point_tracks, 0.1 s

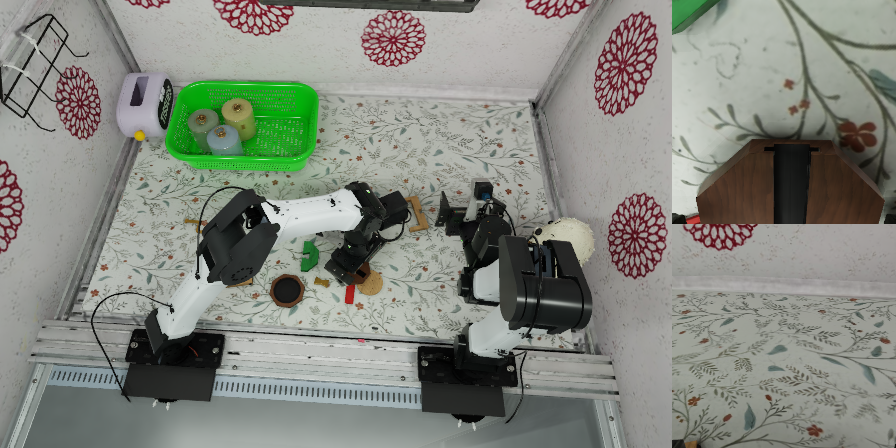R 290 -63 938, 0 -78 62, 100 -1 -1, 93. L 43 102 960, -1 59 81, 62 -63 47, 93. Camera 912, 0 -48 -88
0: (475.4, 238.8, 0.863)
1: (439.1, 196.4, 0.938)
2: (489.2, 196.0, 0.938)
10: (357.2, 238.7, 0.863)
11: (368.8, 251.9, 0.986)
12: (339.5, 284.8, 0.933)

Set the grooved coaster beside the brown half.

10: (357.2, 238.7, 0.863)
11: (368.7, 251.8, 0.986)
12: (339.4, 284.7, 0.933)
